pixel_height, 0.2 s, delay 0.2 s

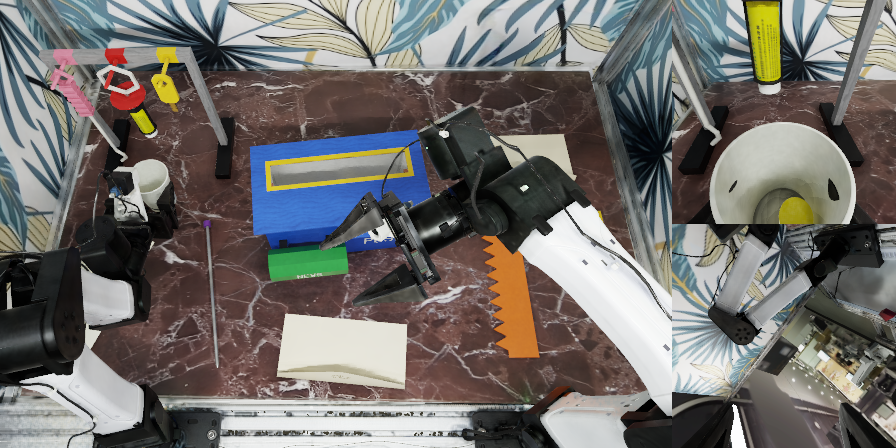R 3 524 168, -88 24 -41, 46 59 -66, 77. L -349 774 407, 4 24 97, 100 1 -4, 65. Camera 867, -2 92 40, 100 2 0

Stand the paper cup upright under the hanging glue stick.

R347270343500500500501 L152179073497496499490
